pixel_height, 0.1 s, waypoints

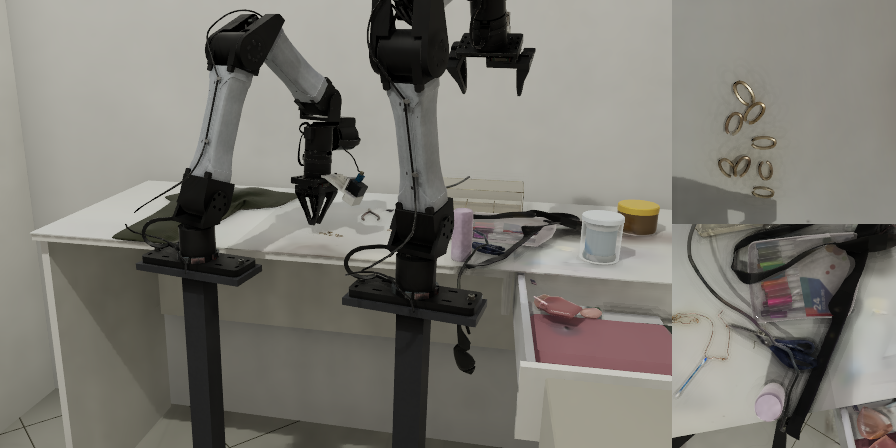R 275 109 1232, 19 87 45, 92 1 -40, 95. L -44 396 1394, -5 100 -8, -55 -10 -83, 22. Camera 429, 0 28 96, 100 0 0

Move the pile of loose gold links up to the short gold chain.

R492087320 L319210051508500495499
